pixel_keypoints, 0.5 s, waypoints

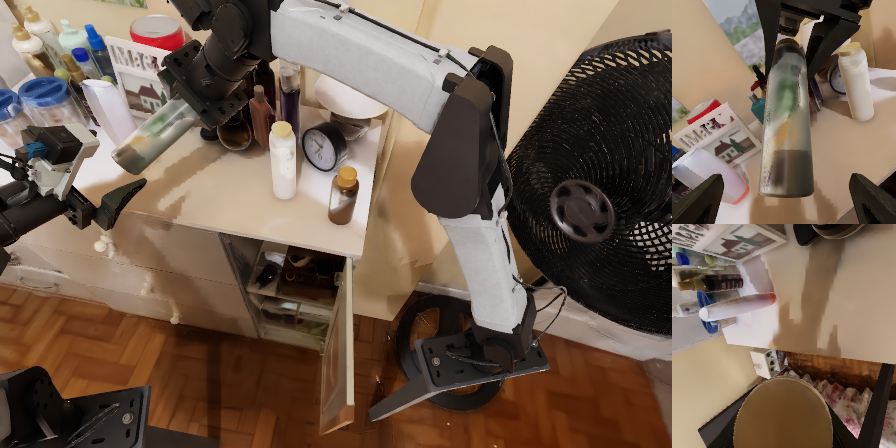R -230 -178 517, -66 18 73, 62 69 39, 46. L -318 -90 479, 47 -57 67, 68 72 13, 91. Camera 557, 9 -57 -82

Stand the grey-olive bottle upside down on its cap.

R384271505347322522358339488 L205463534321443529262355528
